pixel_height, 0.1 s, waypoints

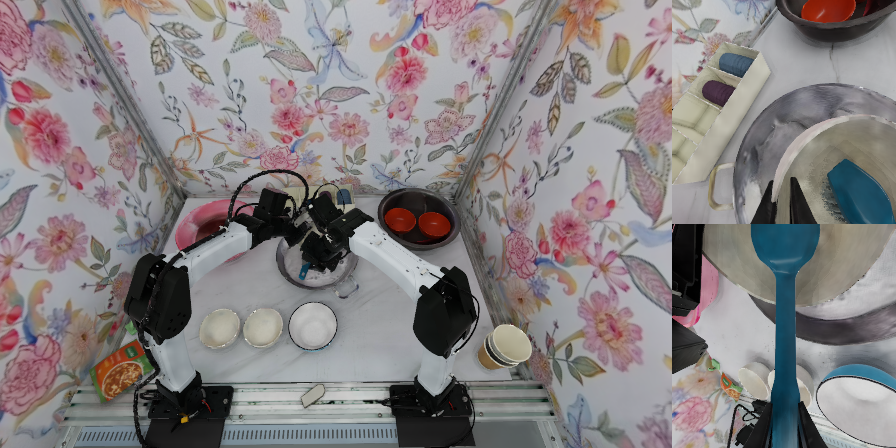R -77 682 427, -50 86 12, 79 51 -34, 19. L -89 700 573, 54 66 52, 50 25 -83, 10. Camera 872, 0 77 64, 100 0 0

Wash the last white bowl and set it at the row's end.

R310263202501502500481 L308226171500500500490
